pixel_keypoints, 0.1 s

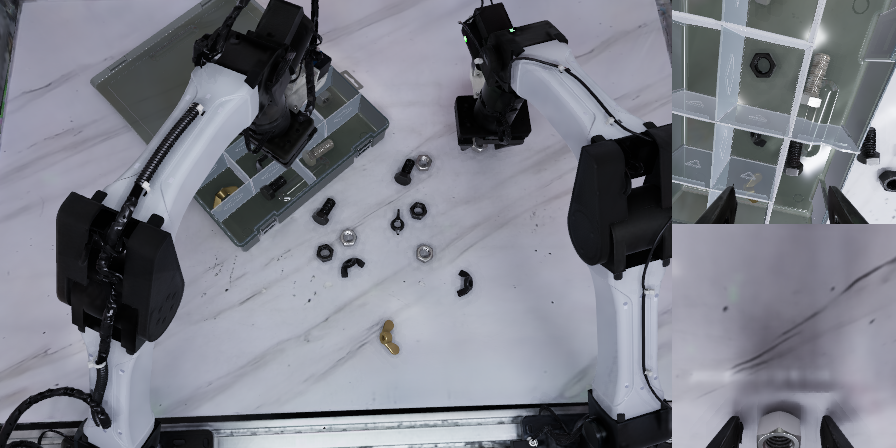R 226 -127 983, 1 34 94, 100 -4 0, 50. L -83 -116 874, 3 19 98, 81 57 -13, 59. Camera 901, 0 -33 -94

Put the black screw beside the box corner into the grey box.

R661320500621380500668377500 L466389486500426498430405481
